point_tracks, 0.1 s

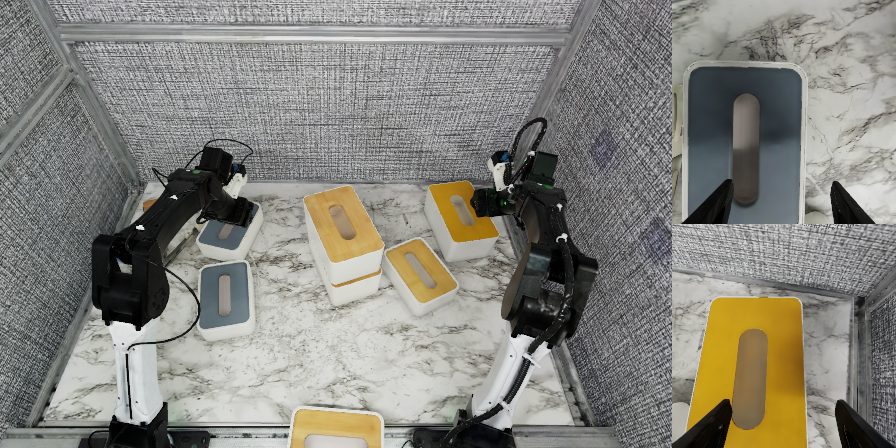R 386 -60 982, -12 -8 99, 99 -13 11, 76. L -258 -18 1005, 10 26 96, 97 20 -16, 68. Camera 881, 1 -63 -77
0: (515.7, 201.1, 0.863)
1: (470.2, 202.6, 0.976)
2: (506.0, 198.0, 0.987)
10: (218.4, 202.6, 0.890)
11: (252.4, 220.4, 0.998)
12: (220.9, 213.8, 1.012)

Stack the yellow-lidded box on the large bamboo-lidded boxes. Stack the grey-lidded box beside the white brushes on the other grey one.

0: (514.8, 201.9, 0.866)
1: (469.4, 203.8, 0.979)
2: (505.1, 199.4, 0.990)
10: (218.5, 203.3, 0.891)
11: (252.5, 221.4, 0.999)
12: (220.9, 214.8, 1.013)
